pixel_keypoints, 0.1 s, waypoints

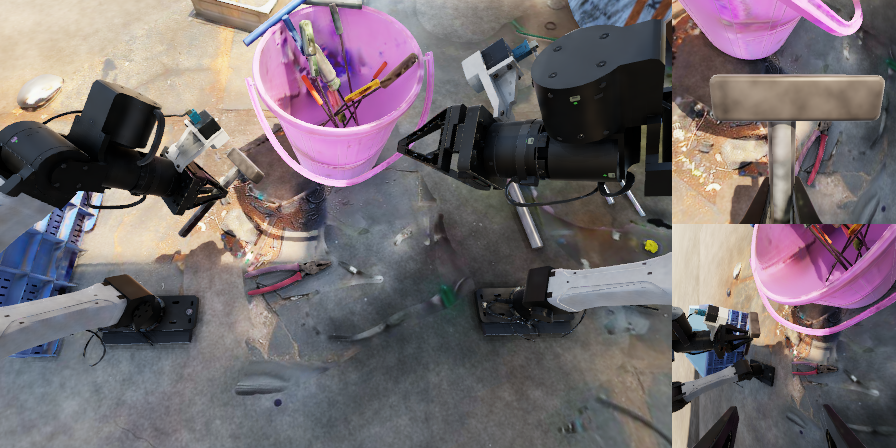R 105 -88 412, -69 -13 71, 70 13 70, 60. L -204 -58 574, 53 10 84, 64 61 -47, 16. Camera 745, 0 -36 -93

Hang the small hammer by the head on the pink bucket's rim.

R679388467553369451583401460 L331405362417422368411411359
